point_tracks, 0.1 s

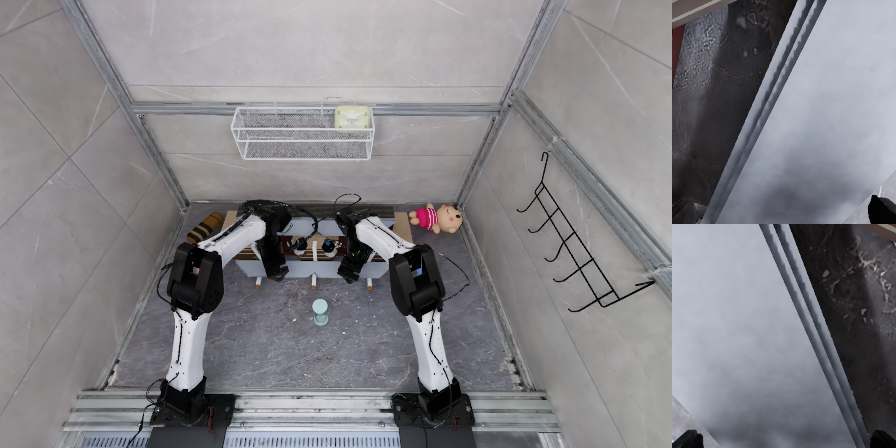R 64 152 973, 1 64 77, 43 -69 58, 89. L -204 143 977, -2 64 76, 40 71 -59, 89. Camera 888, 0 -65 -76
0: (357.0, 248.6, 0.881)
1: (348.7, 282.7, 0.941)
2: (361.4, 257.1, 1.004)
10: (269.5, 245.8, 0.885)
11: (279.8, 280.2, 0.945)
12: (270.8, 254.3, 1.009)

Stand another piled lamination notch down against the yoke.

0: (356.6, 248.0, 0.883)
1: (348.2, 282.5, 0.941)
2: (360.7, 256.9, 1.006)
10: (269.6, 245.6, 0.887)
11: (279.6, 280.6, 0.944)
12: (270.9, 254.8, 1.010)
